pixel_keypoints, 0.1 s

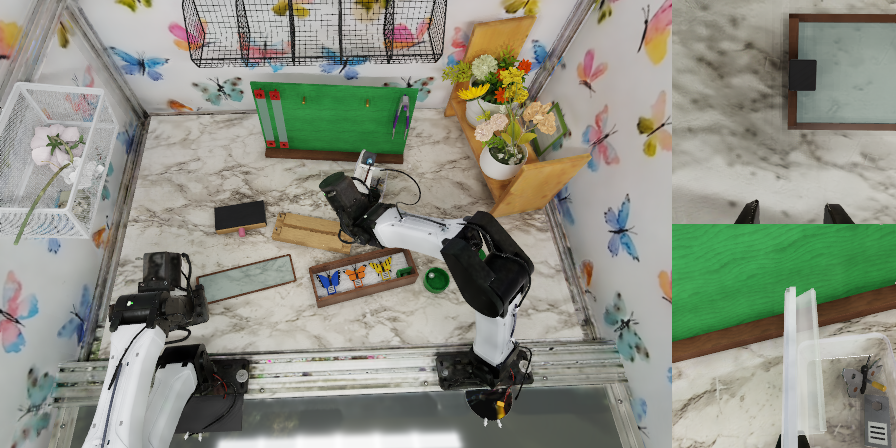R 49 -100 948, 6 -52 85, 96 28 10, 4. L -311 188 842, -7 22 97, 97 -23 12, 33. Camera 901, 0 -45 -89

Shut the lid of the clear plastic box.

R529482514518442508523445512 L339629500371624500343635499
